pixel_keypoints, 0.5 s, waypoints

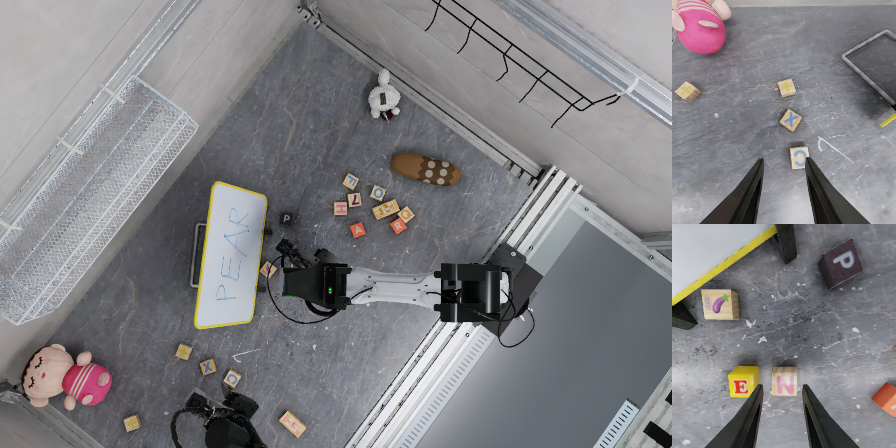R -52 104 1166, -24 -8 97, 60 -79 8, 41. L -254 375 1103, -52 -34 78, 61 -79 6, 44. Camera 1210, 0 -8 -100

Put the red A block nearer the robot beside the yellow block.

R521507479505520485533503483 L405810500392740500376772500
